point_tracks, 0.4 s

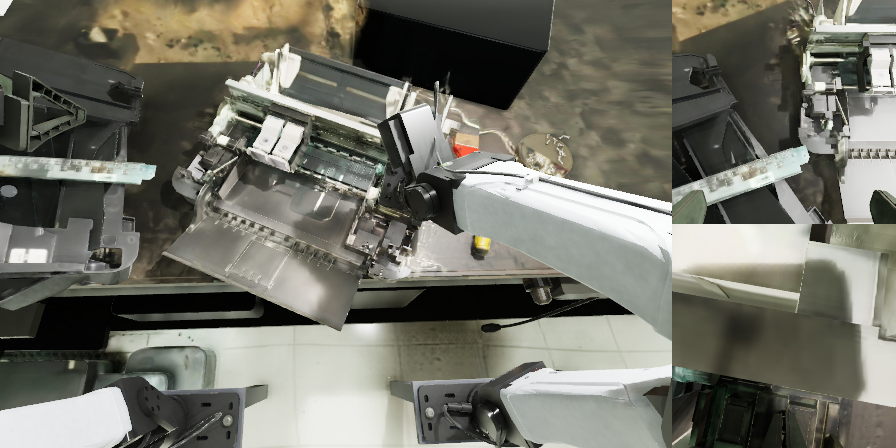R 127 -63 583, 9 -14 99, 98 20 -6, 4. L -328 -136 370, 24 -22 95, 92 36 -15, 92. Camera 553, 2 -40 -92
0: (419.0, 190.9, 0.465)
1: (401.9, 186.9, 0.584)
2: (415.3, 189.5, 0.582)
10: (-127.8, 80.6, 0.256)
11: (81.1, 116.9, 0.362)
12: (1.0, 86.1, 0.378)

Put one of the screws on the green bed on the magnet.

0: (431.7, 186.0, 0.414)
1: (409.2, 171.7, 0.529)
2: (421.4, 174.7, 0.529)
10: (-128.3, 80.5, 0.256)
11: (80.9, 116.9, 0.361)
12: (0.9, 86.1, 0.378)
